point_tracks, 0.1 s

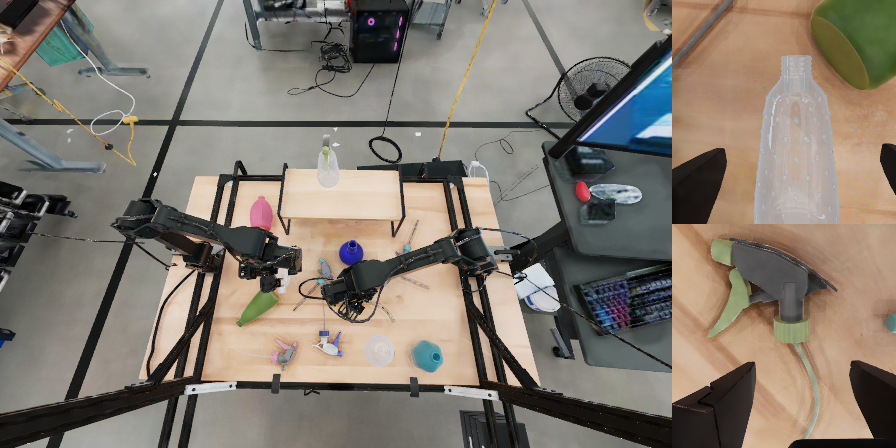R 85 225 827, 7 43 90, 60 -74 31, 49. L -188 154 837, 3 45 89, -99 11 -2, 80. Camera 928, 0 -42 -91
0: (364.0, 288.0, 0.719)
1: (356.8, 305.4, 0.817)
2: (369.3, 287.1, 0.838)
10: (266.3, 260.1, 0.730)
11: (260.6, 274.4, 0.836)
12: (292.2, 271.0, 0.838)

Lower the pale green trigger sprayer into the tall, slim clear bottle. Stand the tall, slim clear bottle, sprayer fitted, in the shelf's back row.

0: (364.0, 287.9, 0.719)
1: (356.7, 305.2, 0.816)
2: (369.2, 287.1, 0.837)
10: (268.6, 259.5, 0.737)
11: (260.0, 273.0, 0.841)
12: (291.7, 270.9, 0.848)
